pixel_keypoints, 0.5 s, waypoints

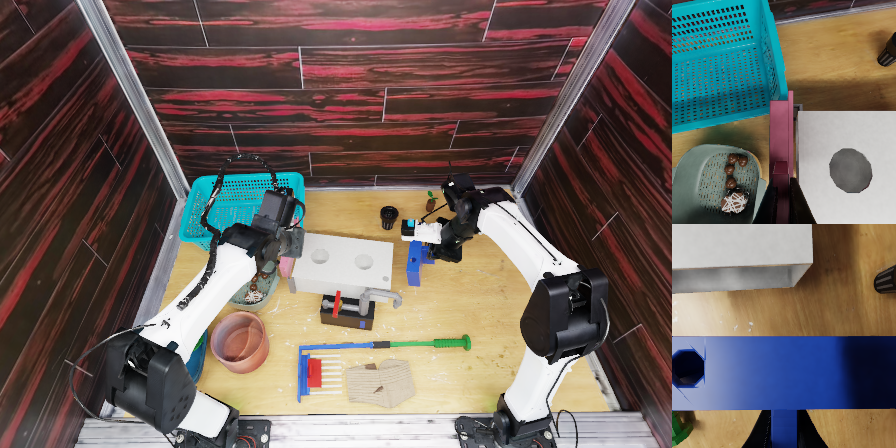R 240 75 881, -26 49 83, 23 -81 54, 12. L -116 34 836, 7 -2 100, 99 13 -7, 10. Camera 882, -1 -63 -78

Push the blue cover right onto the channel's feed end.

R609523506585569496584559491 L442524484459517486451516486
